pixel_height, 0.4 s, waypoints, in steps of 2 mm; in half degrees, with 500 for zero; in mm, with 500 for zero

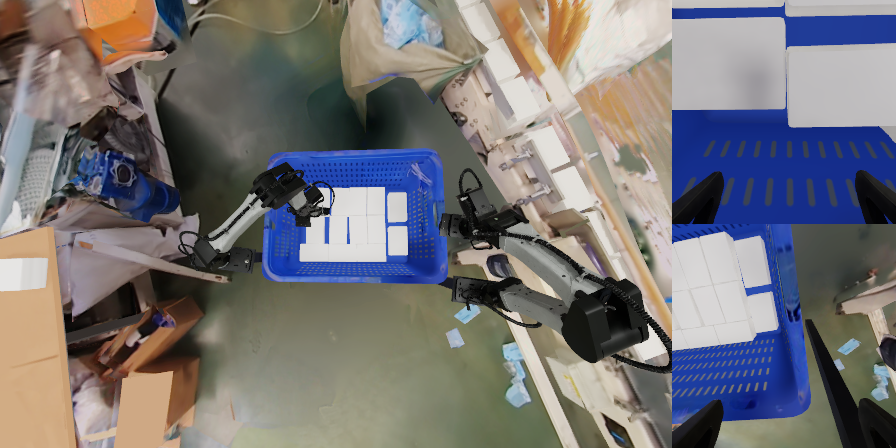R 326 875 89, -3 100 8, 99 5 -15, 93. L -219 1221 200, -5 100 1, -2 1 -100, 94. Camera 1757, -6 99 12, 100 6 0

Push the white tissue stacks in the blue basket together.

R456229442500501500501 L305214268499500502500
